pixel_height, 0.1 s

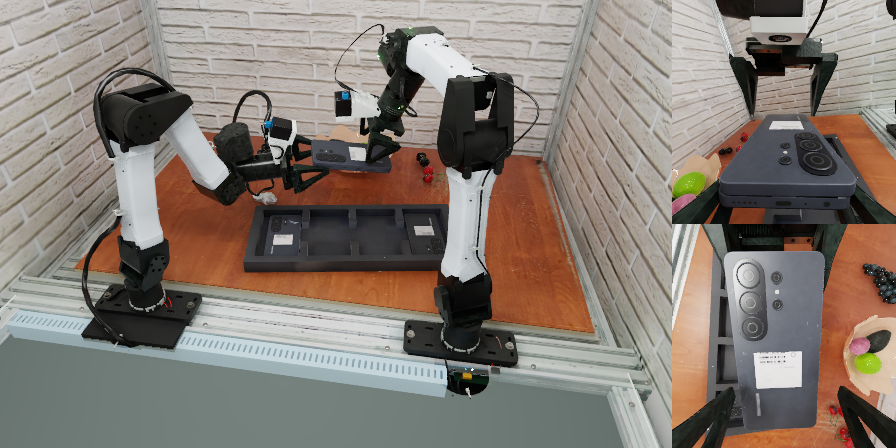R 67 463 920, -41 90 17, -9 -22 97, 92. L -30 494 911, 99 -9 9, 11 20 -97, 78. Camera 701, 0 59 81, 100 0 0

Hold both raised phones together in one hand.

R383148231500497500501 L322159208501500500459
